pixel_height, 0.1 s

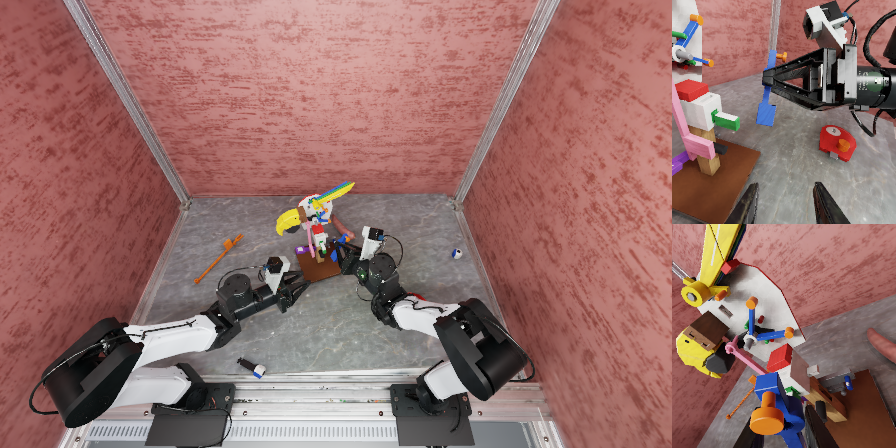R 18 681 482, -57 8 82, 67 62 40, 23. L -89 704 385, 83 15 54, 56 -14 -82, 35. Camera 889, 0 77 64, 100 0 0

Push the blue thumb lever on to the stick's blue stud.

R343246179515516484477 L307273169493503499501
